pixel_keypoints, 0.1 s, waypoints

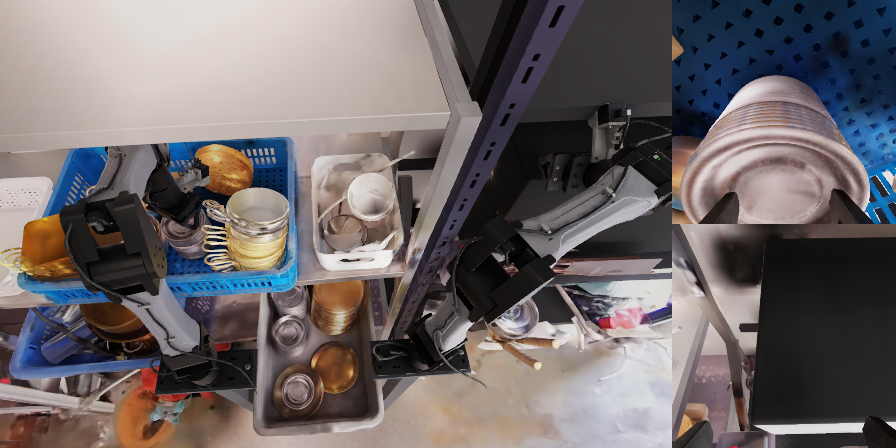R 439 -120 704, -4 -43 90, 100 -5 2, 92. L -356 -9 873, 2 54 84, 89 38 -26, 57. Camera 1307, 0 -53 -85

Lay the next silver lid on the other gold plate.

R776436500702407500760403500 L328447501362504501334485501
